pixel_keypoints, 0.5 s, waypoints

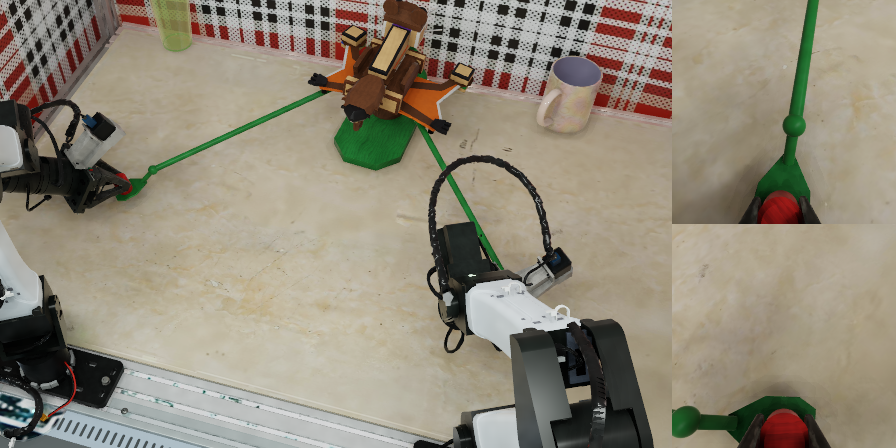R 261 117 1067, 59 9 80, 47 77 -43, 24. L -350 -68 1222, 66 3 75, 58 62 -53, 24. Camera 952, 0 -64 -77

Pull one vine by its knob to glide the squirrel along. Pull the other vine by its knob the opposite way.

R646636520671613519687648523 L223448518298461513288440512
